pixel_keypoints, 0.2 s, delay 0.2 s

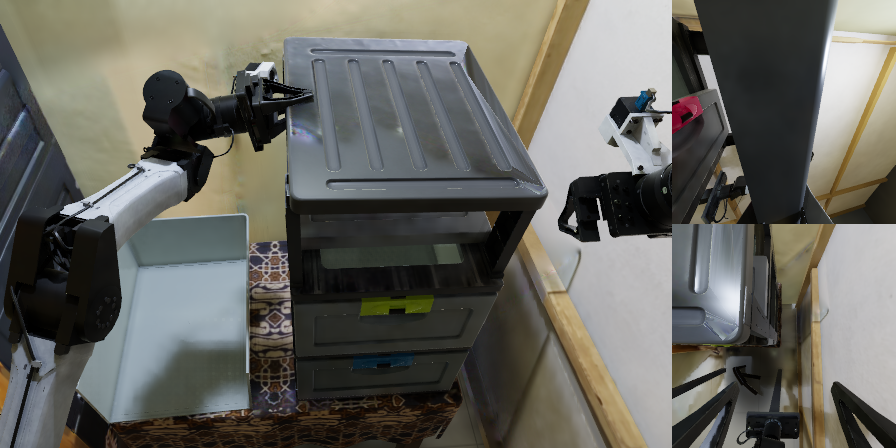R 314 -4 569, -9 22 97, 99 -5 10, 95. L -43 -178 706, 98 -17 -4, -14 -65 -75, 18. Camera 980, 4 -67 -74

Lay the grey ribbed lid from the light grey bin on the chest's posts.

R846452500 L391348514468317517472344512
